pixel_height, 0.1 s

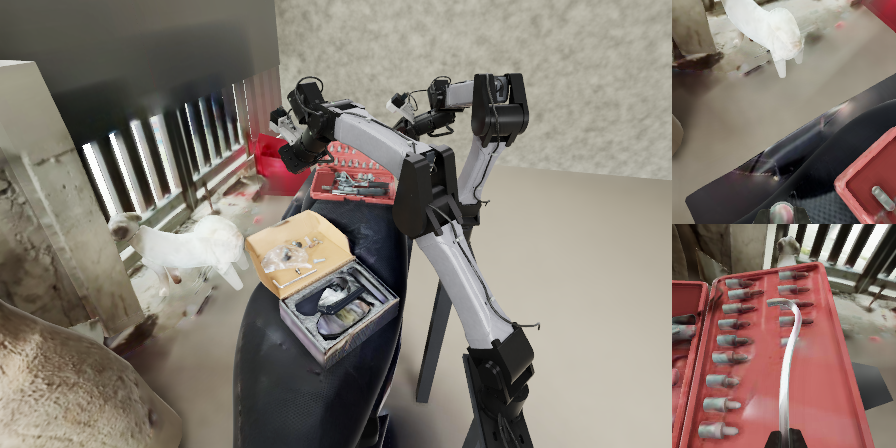R 157 416 1076, -85 47 23, 16 -18 97, 5. L -110 394 837, -44 68 58, 71 -14 69, 13. Camera 625, 0 56 83, 100 0 0

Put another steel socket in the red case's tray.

R388141204495498502495 L294153248511508516487
